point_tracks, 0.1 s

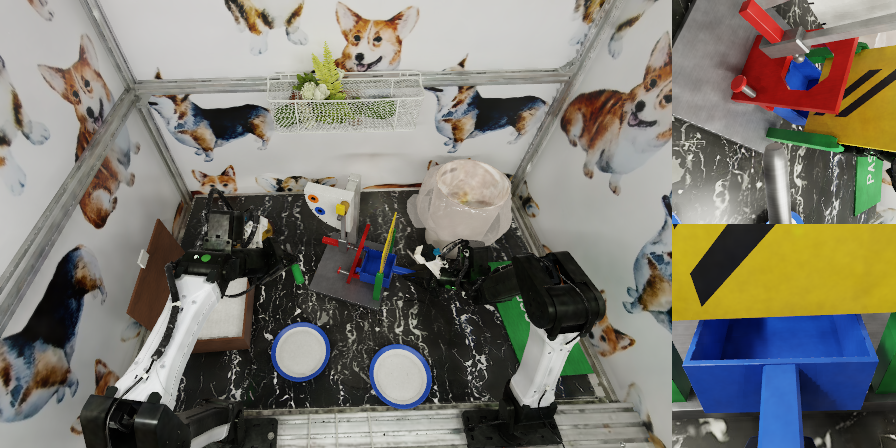R 199 138 962, -87 -3 49, 35 -72 59, 17. L -101 82 773, 63 5 78, 67 -54 -51, 8. Camera 894, -1 -63 -77
0: (452.9, 278.5, 0.904)
1: (406.3, 279.3, 0.951)
2: (409.4, 268.6, 0.973)
10: (246.0, 262.8, 0.679)
11: (294.6, 257.6, 0.765)
12: (286.9, 263.8, 0.780)

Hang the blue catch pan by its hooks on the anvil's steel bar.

0: (452.7, 280.1, 0.909)
1: (406.6, 278.2, 0.955)
2: (408.1, 272.3, 0.968)
10: (246.0, 262.8, 0.679)
11: (293.5, 258.5, 0.767)
12: (288.1, 262.9, 0.777)
